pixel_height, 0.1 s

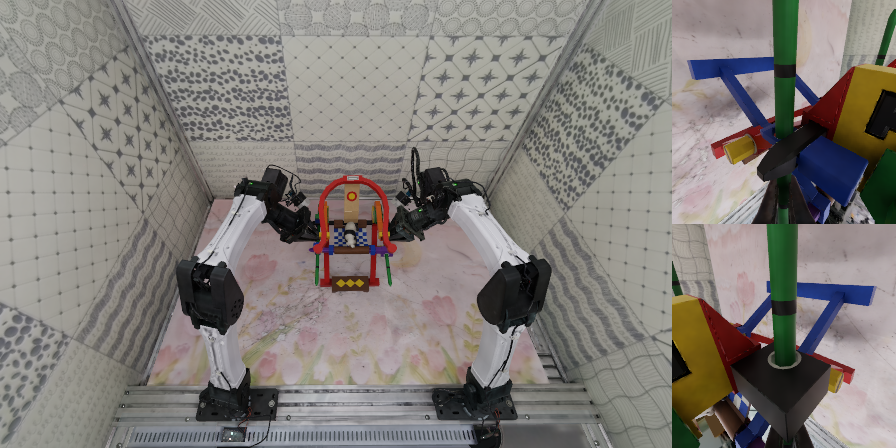R 145 651 491, -71 70 1, 71 71 2, 8. L -53 650 491, 72 69 2, 69 -72 -1, 8. Camera 881, 0 77 64, 100 0 0

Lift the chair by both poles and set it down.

R386237229496499498492 L317238228496500502492
